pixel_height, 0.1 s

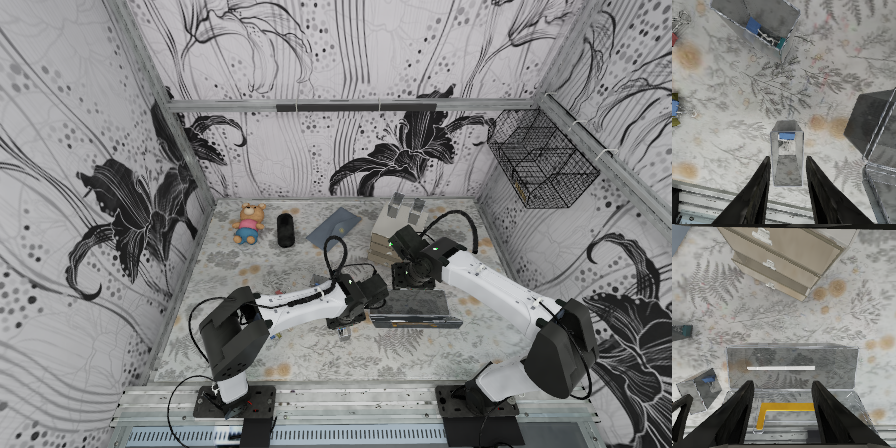R 200 730 399, 0 95 31, 100 1 -1, 60. L 14 798 323, -7 97 25, 97 0 25, 36. Camera 882, 0 76 64, 100 0 0

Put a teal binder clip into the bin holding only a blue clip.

R407282152500500500501 L332314105496503493501
